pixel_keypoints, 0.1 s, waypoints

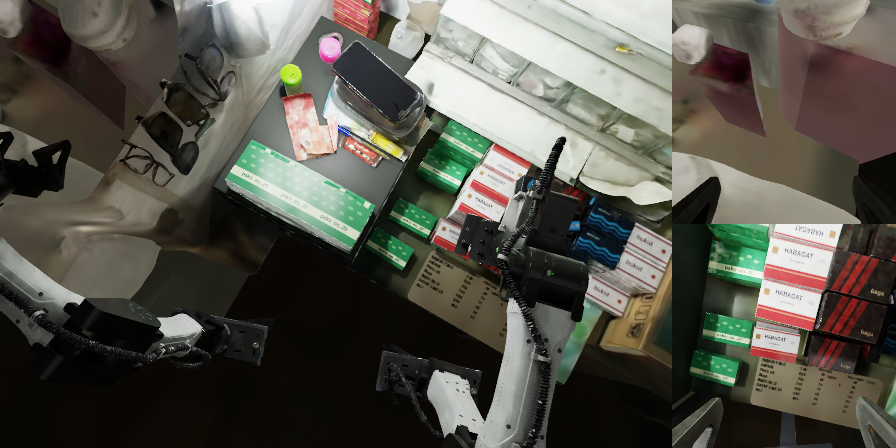R 272 25 747, 9 -15 98, 96 28 -5, 94. L -481 -130 691, 15 -69 70, 99 16 -5, 94. Camera 951, 0 -19 -98

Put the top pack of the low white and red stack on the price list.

R659540550614500543674535540
